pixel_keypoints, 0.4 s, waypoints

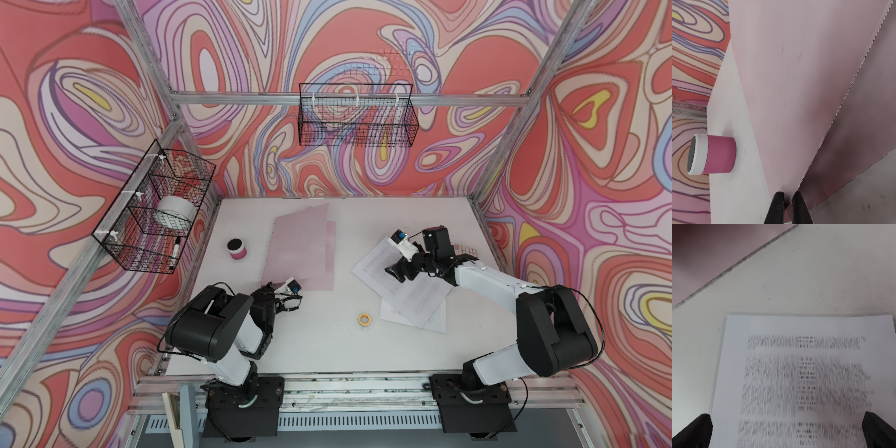R 195 122 892, -53 8 84, 67 -57 48, 88. L -218 206 907, -10 -42 90, 49 77 42, 6. Camera 873, 1 -63 -78

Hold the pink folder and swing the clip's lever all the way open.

R589557500549573497569539503 L423623498435586493432582499
